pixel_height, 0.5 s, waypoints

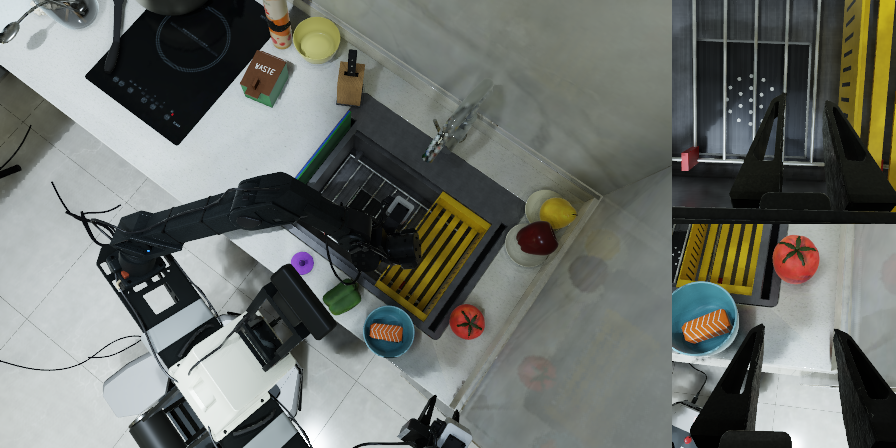R 190 890 -162, 41 61 67, 85 1 -53, 39. L 120 1057 197, 33 83 46, 81 1 -59, 20. Camera 1320, 0 98 19, 100 0 0

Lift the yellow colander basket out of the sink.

R443410430500500500501 L400247232505501495502
